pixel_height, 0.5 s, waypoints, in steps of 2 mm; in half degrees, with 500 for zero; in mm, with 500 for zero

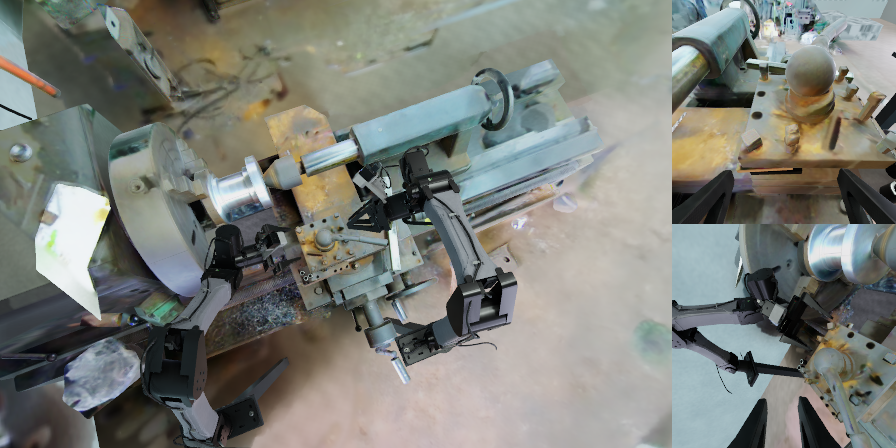R 33 792 199, -90 38 -22, 20 80 57, 26. L -135 955 174, 87 37 33, 36 -1 -93, 86. Camera 2098, -1 97 24, 100 1 0

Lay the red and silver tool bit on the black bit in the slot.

done
